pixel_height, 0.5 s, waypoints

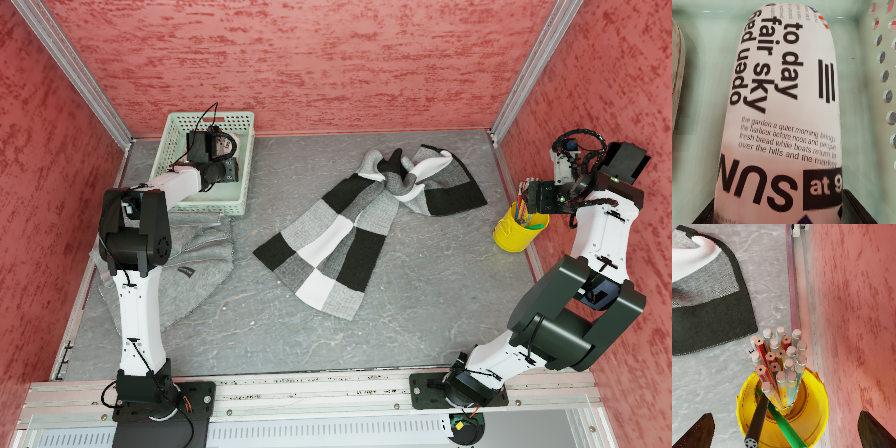R 462 669 467, 7 78 62, 100 -8 -1, 84. L -319 842 680, 0 74 67, 100 -1 1, 63. Camera 868, 0 86 51, 100 0 0

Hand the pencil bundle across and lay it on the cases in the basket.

R535195164500491499494 L224168025500499500494
